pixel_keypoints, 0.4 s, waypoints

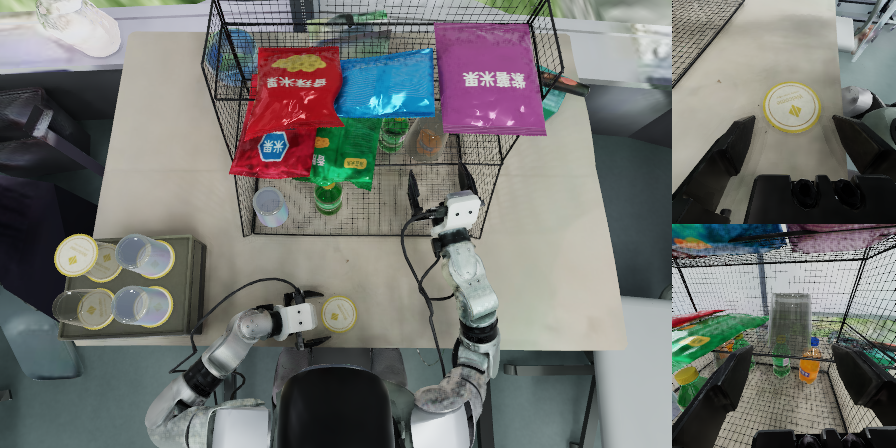R 173 -89 654, -17 -95 24, 99 -17 4, 82. L -28 197 792, 80 3 59, 18 94 -28, 81. Camera 843, -1 -26 -96

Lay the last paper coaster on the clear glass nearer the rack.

R616523500570431500629417501 L439646530493674526485599527
